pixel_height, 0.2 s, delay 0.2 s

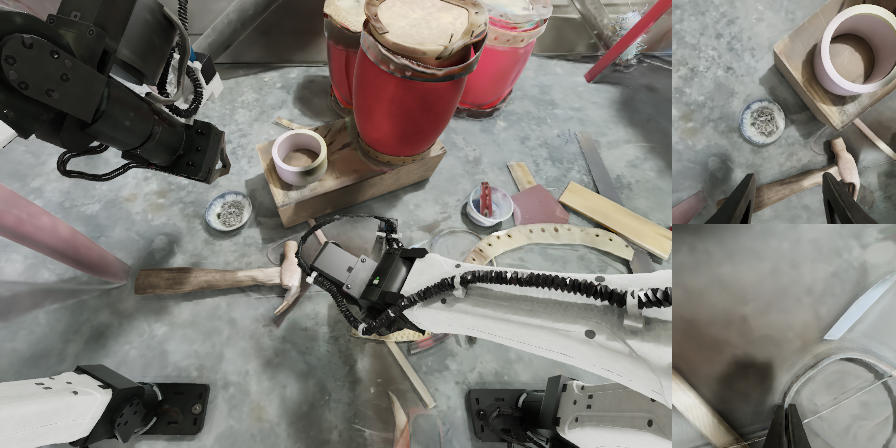R 75 543 153, 12 91 39, 98 -5 -18, 3. L -187 337 270, 11 92 38, 96 1 -28, 48. Camera 562, -1 89 45, 100 1 0

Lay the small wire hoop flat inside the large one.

R374276035502500504497 L208163225500500500501
